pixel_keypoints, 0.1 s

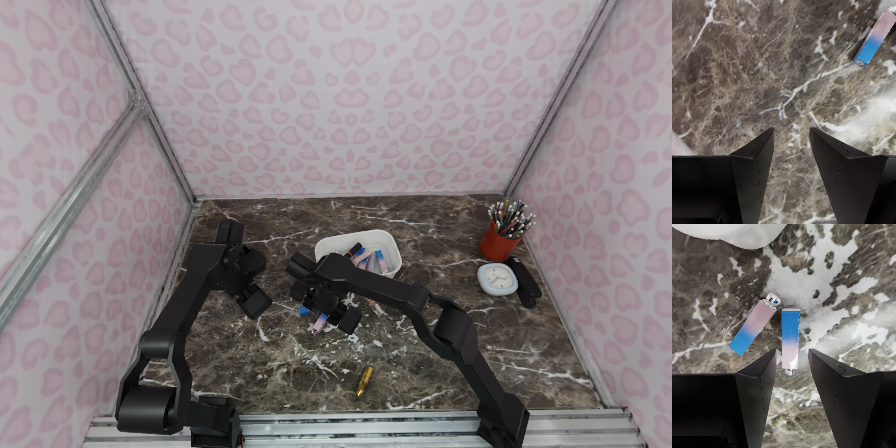R -34 241 880, -10 59 80, 84 48 -24, 29. L -231 169 839, 1 43 90, 72 62 -30, 32. Camera 884, 0 -64 -77

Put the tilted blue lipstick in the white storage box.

R491609504478629505496646503 L395580500415609501404591499
